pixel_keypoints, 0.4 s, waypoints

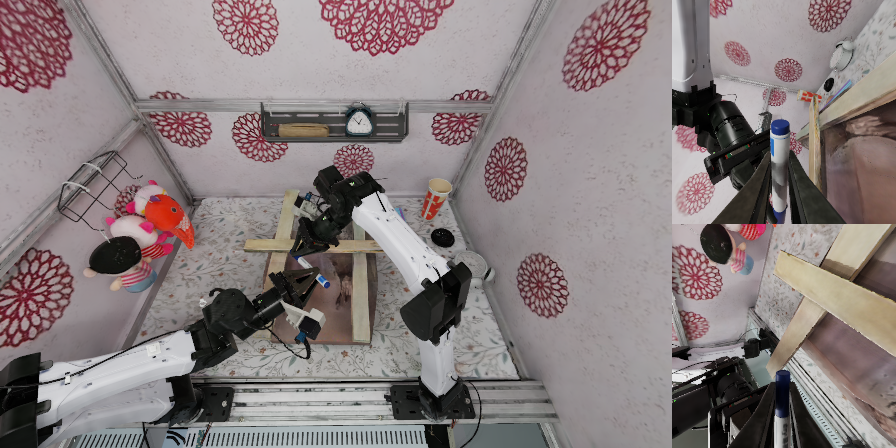R -94 69 616, -68 61 41, 61 17 77, 15. L -47 114 569, 79 -49 36, 13 72 69, 14. Camera 796, 0 -64 -77

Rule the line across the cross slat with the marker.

R491493537457534550462535529 L438634460490594434488586450
